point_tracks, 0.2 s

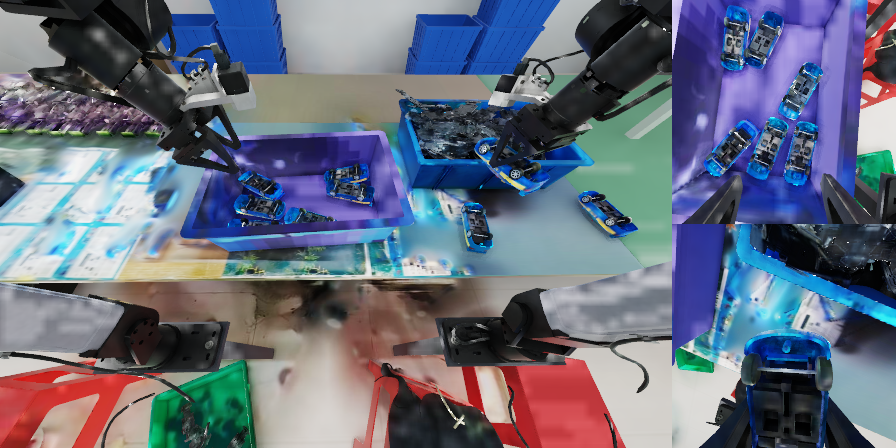R 322 -125 388, -18 42 89, 91 -26 31, 51. L -181 -122 358, 47 40 79, 18 83 -53, 64. Camera 458, 1 -55 -84
0: (586.8, 95.9, 0.281)
1: (493.7, 160.8, 0.377)
2: (518.2, 154.9, 0.399)
10: (151.6, 91.6, 0.264)
11: (230.2, 170.6, 0.336)
12: (234.5, 139.5, 0.380)

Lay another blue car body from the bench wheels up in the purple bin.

0: (538.9, 89.1, 0.274)
1: (460.7, 158.2, 0.371)
2: (479.7, 150.7, 0.390)
10: (80.2, 97.2, 0.248)
11: (187.6, 169.8, 0.333)
12: (179.9, 142.6, 0.373)
